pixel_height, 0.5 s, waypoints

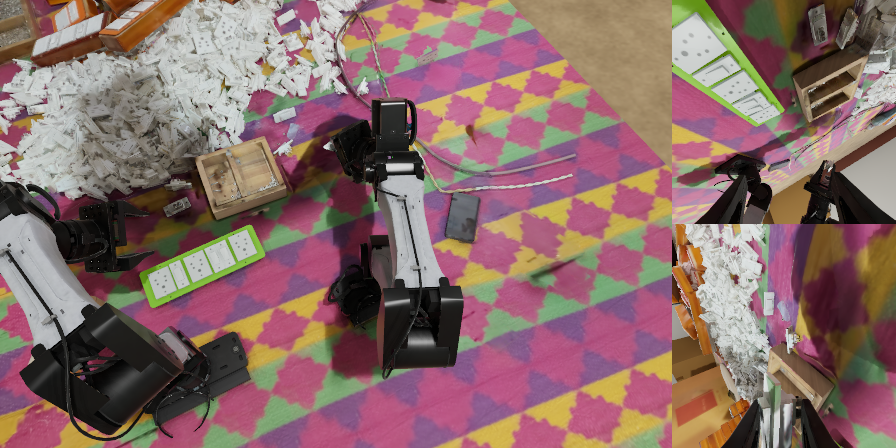R 8 710 502, -49 62 61, 34 78 -53, 29. L -323 671 292, 42 80 43, -10 -43 90, 63. Camera 864, 0 91 42, 100 -1 0

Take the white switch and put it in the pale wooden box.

R274155189546435526486 L190180224489502446499
